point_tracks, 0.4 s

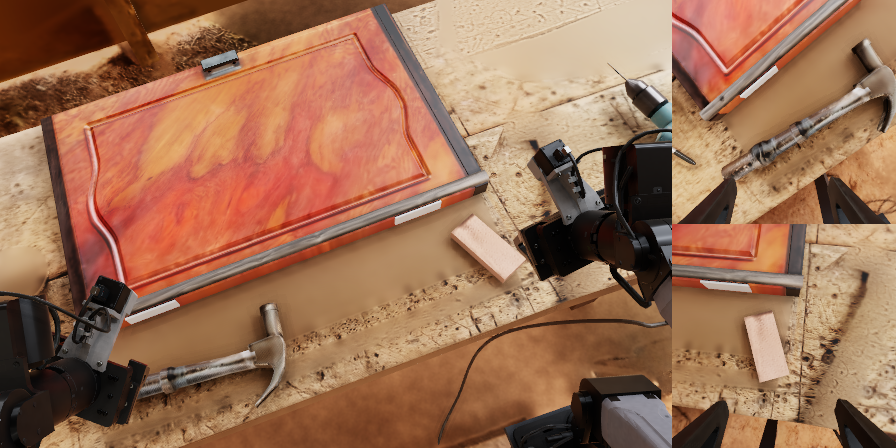R 275 8 766, -19 -5 98, 89 -42 15, 79. L -264 169 704, 10 1 99, 95 30 -10, 67. Camera 858, -7 -43 -90
0: (606.4, 236.8, 0.648)
1: (515.0, 245.9, 0.759)
2: (578.7, 214.0, 0.774)
10: (58.2, 392.0, 0.584)
11: (148.8, 376.8, 0.699)
12: (82.5, 353.0, 0.708)

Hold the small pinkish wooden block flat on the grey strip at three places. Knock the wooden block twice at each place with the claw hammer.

0: (599.1, 258.2, 0.681)
1: (505.2, 258.0, 0.783)
2: (559.4, 220.7, 0.803)
10: (93.9, 388.9, 0.619)
11: (176.4, 386.7, 0.728)
12: (134.1, 343.9, 0.743)
